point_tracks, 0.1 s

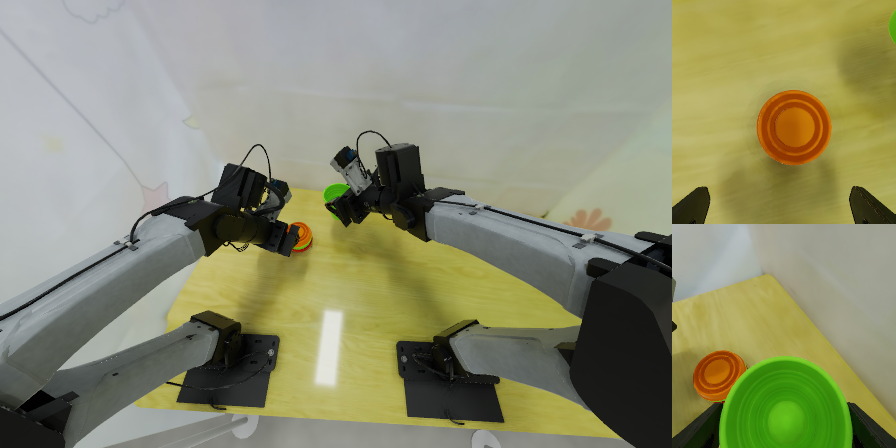R 10 -67 550, -64 -15 75, 64 -64 42, 80. L -138 24 560, 23 13 97, 92 31 -26, 92. Camera 575, -3 -57 -82
0: (379.3, 199.4, 0.460)
1: (326.6, 208.8, 0.529)
2: (352.9, 184.5, 0.571)
10: (251.1, 228.8, 0.444)
11: (299.7, 241.4, 0.546)
12: (260.7, 226.9, 0.574)

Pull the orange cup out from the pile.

0: (385.0, 201.9, 0.457)
1: (331.2, 211.5, 0.524)
2: (355.2, 187.2, 0.566)
10: (255.6, 231.0, 0.447)
11: (303.1, 242.6, 0.549)
12: (264.0, 228.2, 0.577)
